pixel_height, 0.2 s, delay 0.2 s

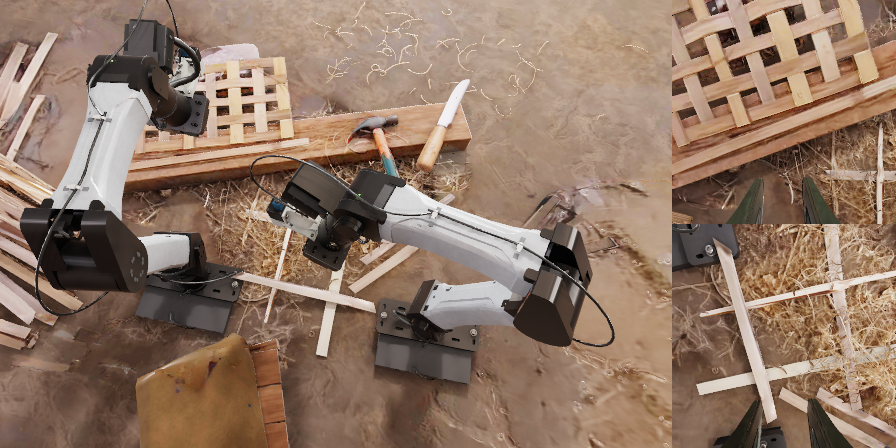R -14 723 277, -25 96 10, 38 0 92, 34. L -256 673 511, 8 92 40, 98 0 -20, 29. Camera 872, 2 91 41, 100 -2 0

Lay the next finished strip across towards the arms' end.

R325238172504501508501 L195123198500500500501
